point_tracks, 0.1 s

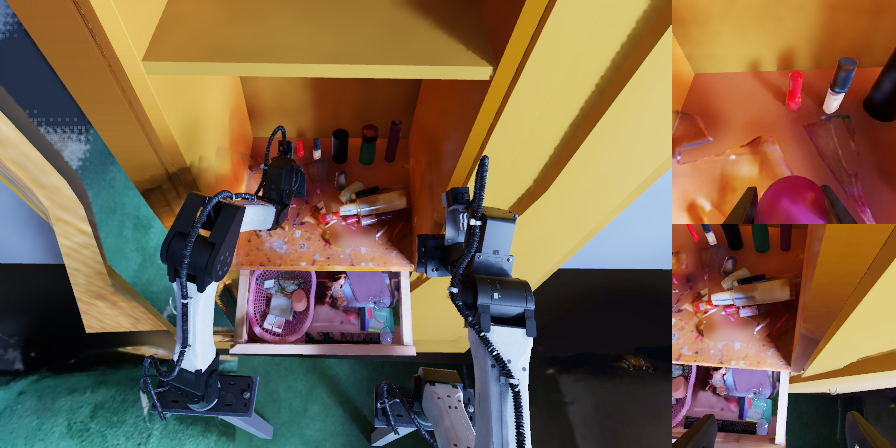R 193 32 718, -7 -26 96, 100 -5 6, 75. L -125 -140 1055, 4 -50 86, 100 5 -2, 36. Camera 895, 2 -54 -84
0: (465.8, 264.9, 0.603)
1: (415.2, 242.6, 0.716)
2: (465.7, 239.8, 0.721)
10: (282.6, 191.2, 0.951)
11: (300.2, 172.7, 1.054)
12: (279.5, 171.7, 1.055)

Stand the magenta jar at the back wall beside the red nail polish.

0: (465.7, 264.9, 0.603)
1: (415.1, 242.6, 0.716)
2: (465.8, 239.7, 0.721)
10: (280.0, 180.6, 0.966)
11: (288.6, 162.8, 1.071)
12: (273.4, 163.9, 1.069)
